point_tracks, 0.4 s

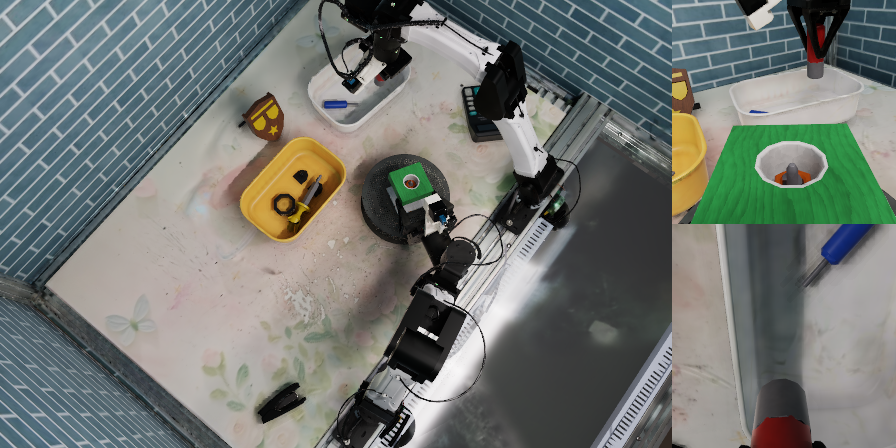R 102 -342 1414, -3 24 97, -69 -70 16, 26. L 170 -57 1341, -37 -88 31, 93 -35 13, 72. Camera 1417, 0 -27 -96
0: (387.0, 43.9, 1.298)
1: (388.7, 78.6, 1.410)
2: (374.2, 64.9, 1.418)
10: (439.8, 247.4, 1.304)
11: (435.6, 190.0, 1.347)
12: (396.3, 204.7, 1.335)

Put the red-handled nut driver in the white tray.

0: (389.8, 35.5, 1.341)
1: (387.4, 66.9, 1.455)
2: (381.4, 61.2, 1.458)
10: (442.5, 243.3, 1.275)
11: (429.5, 187.4, 1.311)
12: (407.1, 195.9, 1.305)
